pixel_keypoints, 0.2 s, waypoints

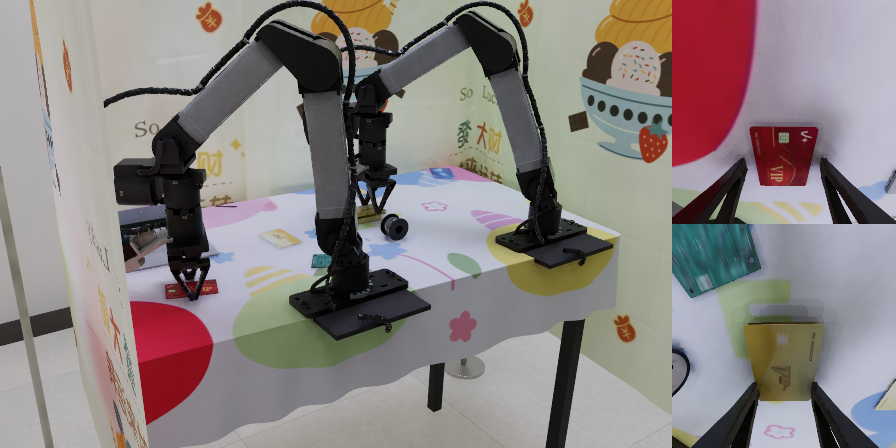R 76 -42 1435, 1 93 37, -48 -32 82, 52. L -242 99 1125, 1 93 38, -27 -36 89, 75. Camera 523, 0 -93 -37

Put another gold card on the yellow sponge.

R536389500543477502528464498 L351493502356574500360609504
